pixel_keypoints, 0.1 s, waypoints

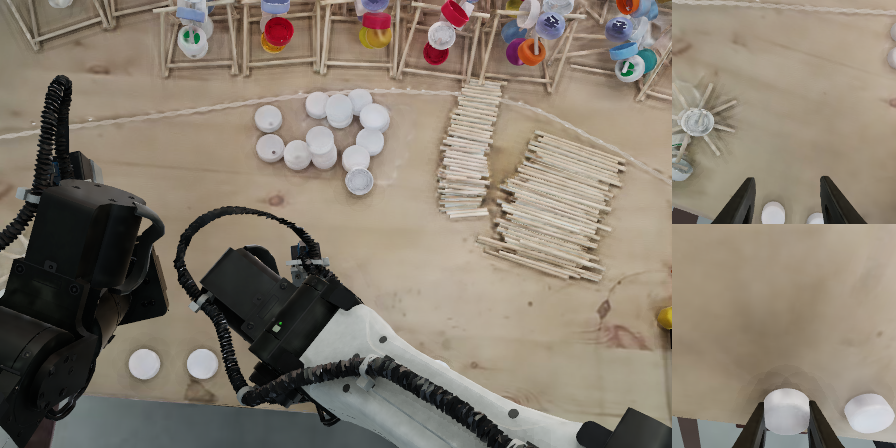R -16 152 664, 0 31 95, 99 -13 4, 28. L -206 39 607, -12 -19 98, 97 -22 7, 45. Camera 699, 0 -31 -95

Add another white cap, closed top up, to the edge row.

R482699515464720512503711513 L256622502322550502250575500
